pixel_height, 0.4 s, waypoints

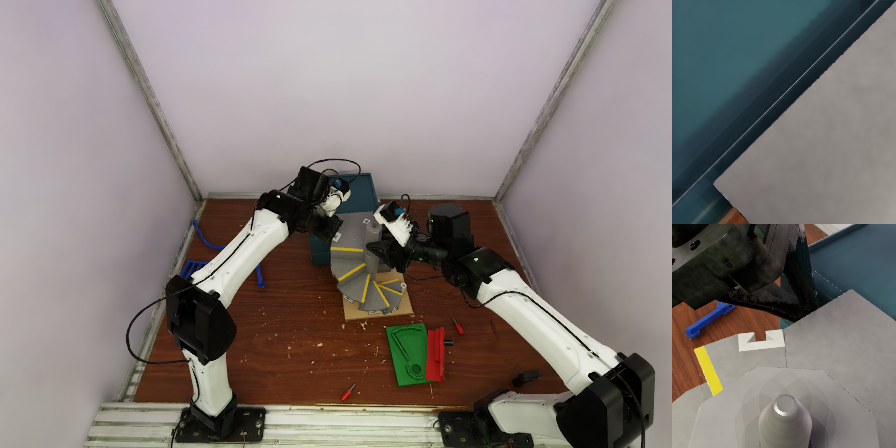R 93 590 443, -75 43 51, 56 -1 83, 35. L -11 640 529, 39 79 46, 76 0 -65, 0. Camera 874, 0 77 64, 100 0 0

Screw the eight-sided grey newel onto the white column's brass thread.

R379240280498548501465 L331226234500500500500
